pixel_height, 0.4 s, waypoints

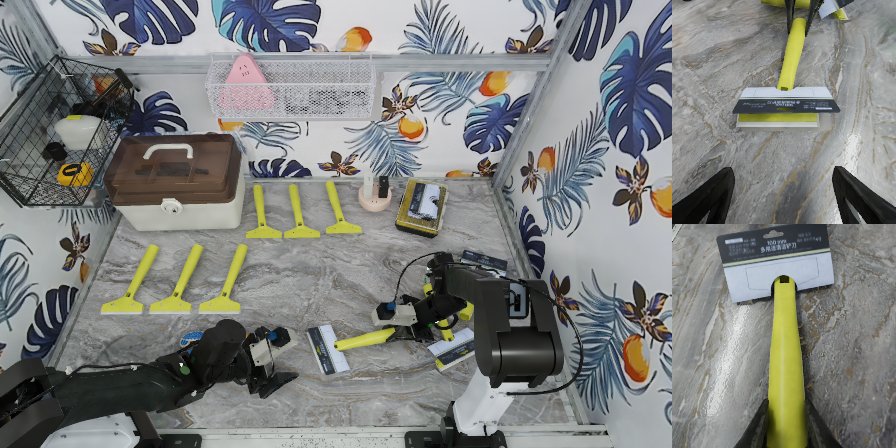R 125 856 363, -67 73 -12, -18 0 98, 27. L -103 833 296, 75 59 31, 39 -1 -92, 77. Camera 883, 0 78 63, 100 0 0

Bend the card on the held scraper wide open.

R390334025502500497473 L302358026499501501501
